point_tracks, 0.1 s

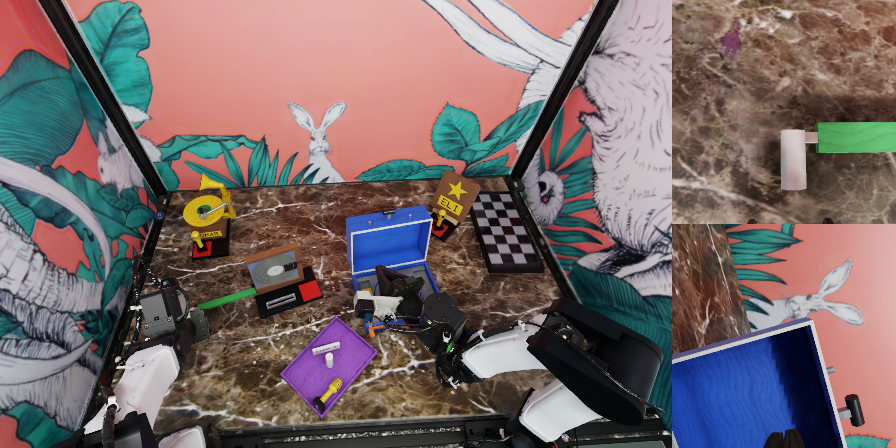R 99 102 774, -49 -63 60, 22 -75 -62, 0. L -337 230 815, -20 8 98, 94 -28 22, 30. Camera 827, -1 -63 -78
0: (415.2, 313.2, 0.702)
1: (379.6, 273.4, 0.780)
2: (382.3, 267.3, 0.768)
10: (178.4, 335.2, 0.698)
11: (201.5, 319.8, 0.821)
12: (179.4, 327.0, 0.810)

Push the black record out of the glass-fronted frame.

0: (396.5, 310.6, 0.709)
1: (362.0, 270.8, 0.783)
2: (363.6, 265.2, 0.769)
10: (174.6, 328.2, 0.681)
11: (204.7, 312.3, 0.803)
12: (182.4, 316.5, 0.798)
